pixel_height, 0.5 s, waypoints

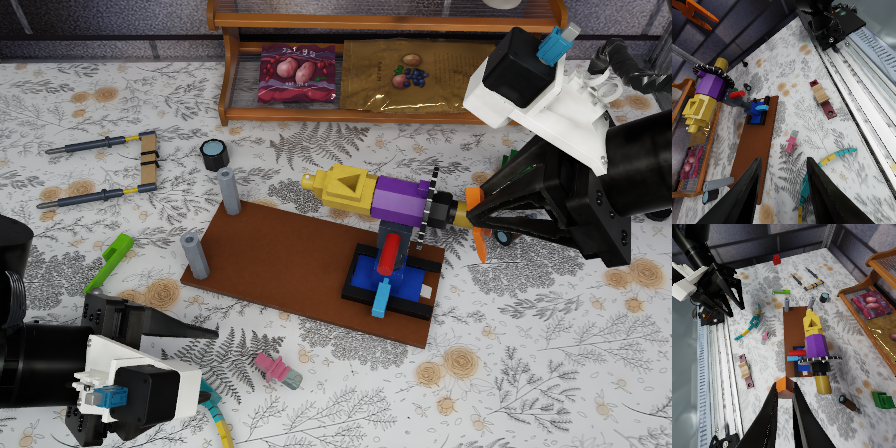R 118 315 247, -70 68 23, 32 1 95, 15. L -113 435 171, 80 56 22, -11 50 -86, 49. Camera 590, 1 81 59, 100 -1 0

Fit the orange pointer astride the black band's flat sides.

R492175282524499515485 L196365156500500500499
